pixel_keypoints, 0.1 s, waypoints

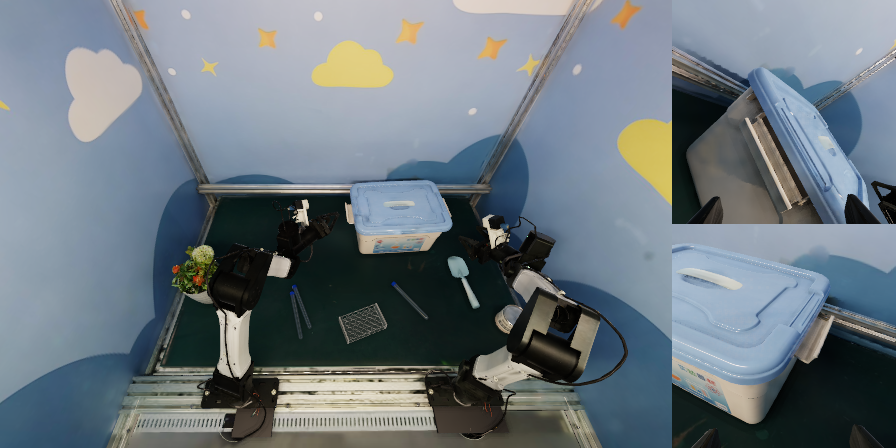R 431 33 867, -45 -49 75, 87 -43 24, 69. L -17 -22 936, 71 -55 44, 42 -17 -89, 70. Camera 884, 0 -64 -77

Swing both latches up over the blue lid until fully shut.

R667542548624513510638512556 L474528507498483511493503516
